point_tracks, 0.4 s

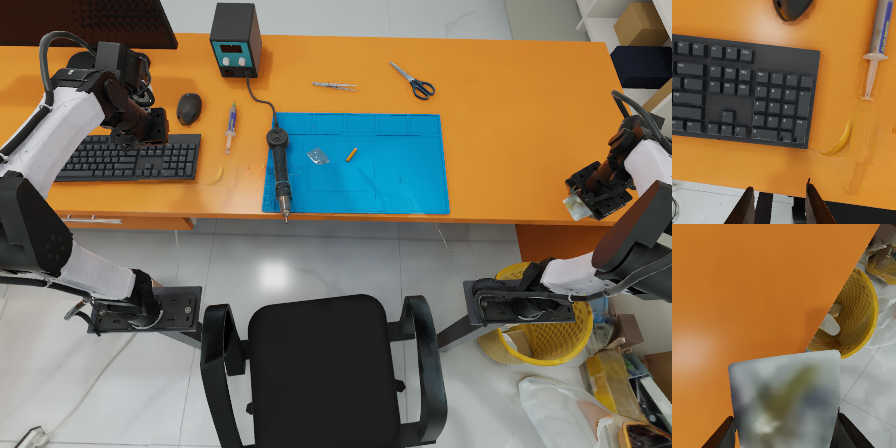R 546 -47 864, 20 32 93, 47 80 -37, 58. L -382 -178 834, -5 10 99, 99 -12 6, 29. Camera 841, 1 -42 -91
0: (607.7, 180.0, 0.753)
1: (571.2, 189.1, 0.879)
2: (596.2, 216.9, 0.850)
10: (129.8, 120.1, 0.715)
11: (168.2, 139.0, 0.836)
12: (144.5, 141.6, 0.832)

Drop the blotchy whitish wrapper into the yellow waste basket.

0: (639.7, 200.0, 0.742)
1: (604.2, 214.6, 0.860)
2: (615.3, 229.2, 0.846)
10: (129.9, 120.0, 0.715)
11: (168.3, 139.0, 0.836)
12: (144.3, 141.6, 0.832)
